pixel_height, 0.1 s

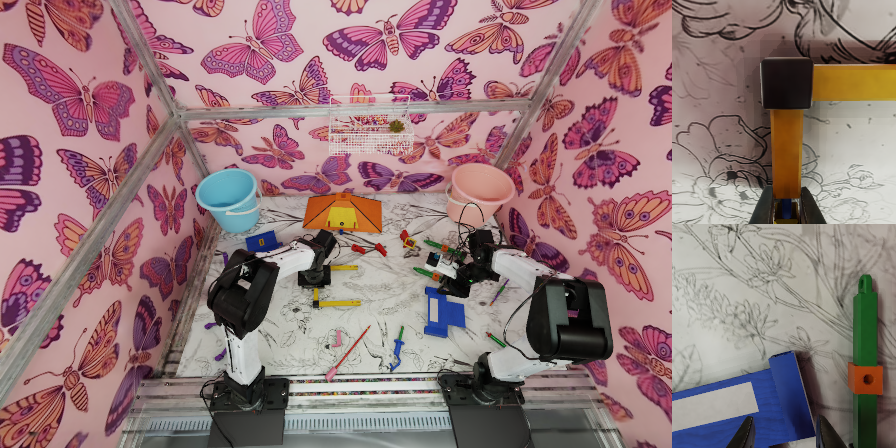R 319 811 398, -40 91 13, 45 7 89, 34. L -83 853 430, -2 99 13, 100 1 3, 14. Camera 872, -1 78 63, 100 2 0

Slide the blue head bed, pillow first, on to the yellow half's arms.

R451298058509485512501 L318284017501502498486
